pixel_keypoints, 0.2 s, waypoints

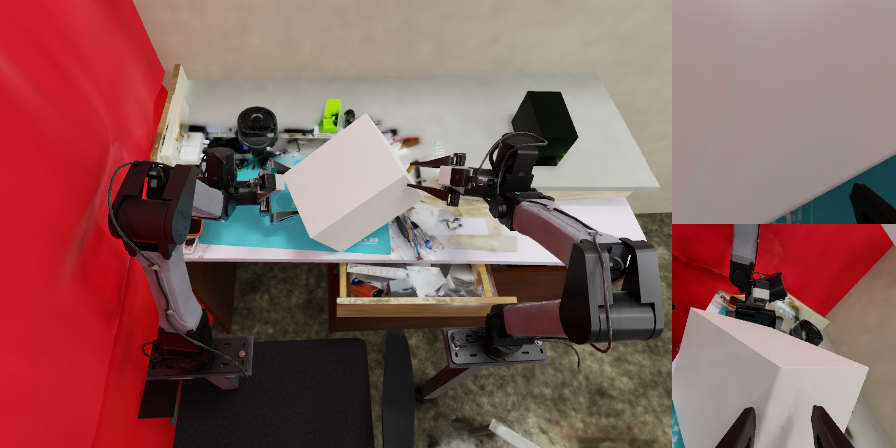R 158 -97 798, -98 -14 17, 12 -99 -11, 38. L -89 -73 934, 97 -3 22, 7 99 -15, 92. Camera 861, 1 -50 -86

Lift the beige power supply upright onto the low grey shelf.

R640449507576460501580422507 L406449485460479487457413485
